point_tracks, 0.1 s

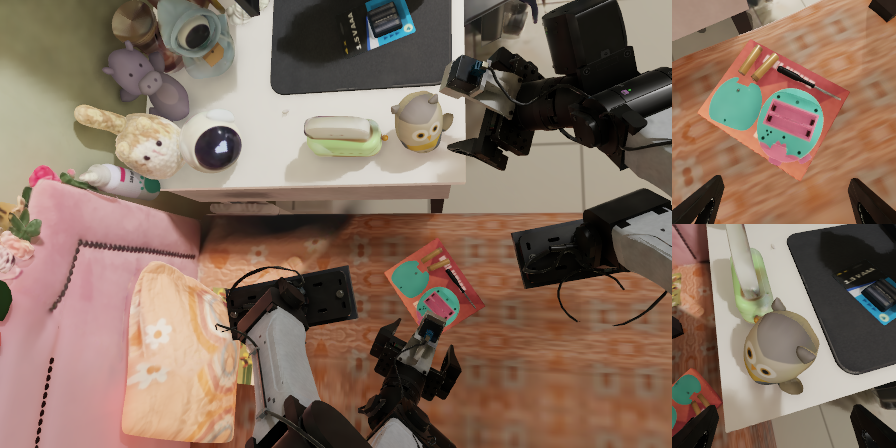R 179 -150 623, -56 -10 83, 27 -96 7, 95. L 151 198 785, 41 -44 79, 88 42 -22, 95. Camera 905, -21 -12 -97
0: (548.2, 104.3, 0.524)
1: (455.4, 154.1, 0.619)
2: (476.5, 75.5, 0.627)
10: (402.4, 389.1, 0.690)
11: (454.0, 354.3, 0.772)
12: (393.0, 322.7, 0.798)

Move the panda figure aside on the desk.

0: (546.9, 108.5, 0.526)
1: (453.9, 159.8, 0.618)
2: (471.9, 80.7, 0.628)
10: (396.2, 384.0, 0.701)
11: (449.7, 346.8, 0.778)
12: (389.3, 315.7, 0.804)
